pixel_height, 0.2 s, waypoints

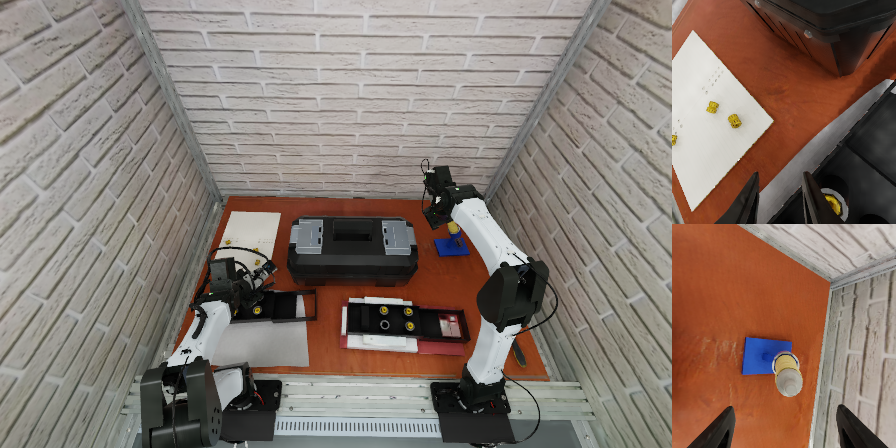R 357 673 587, 41 77 49, 83 -54 16, 67. L -243 802 414, 19 76 63, 66 38 -65, 30. Camera 895, 1 78 63, 100 -1 0

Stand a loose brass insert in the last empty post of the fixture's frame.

R446215222500500500499 L257271091510483478501
